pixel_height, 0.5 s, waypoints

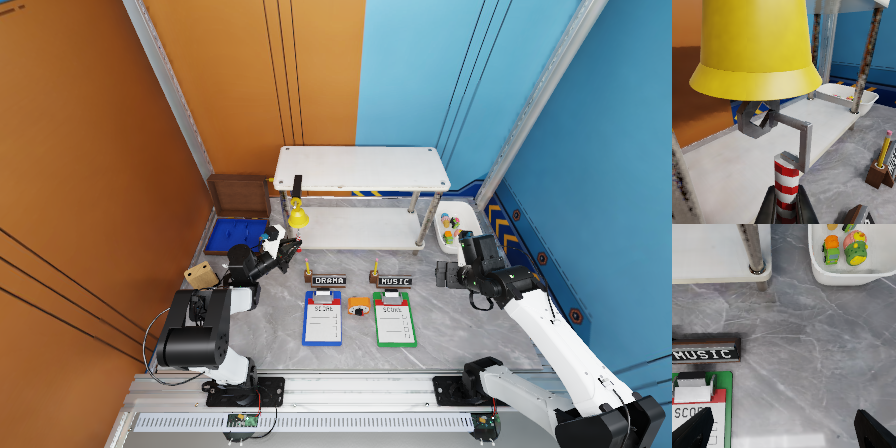R 342 677 404, 5 81 59, 100 -2 -5, 92. L -111 676 509, 74 2 67, 67 0 -74, 13. Camera 863, 1 76 65, 100 -1 0

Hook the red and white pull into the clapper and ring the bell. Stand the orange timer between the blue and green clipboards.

R459268203498494502501 L297242187500500500487
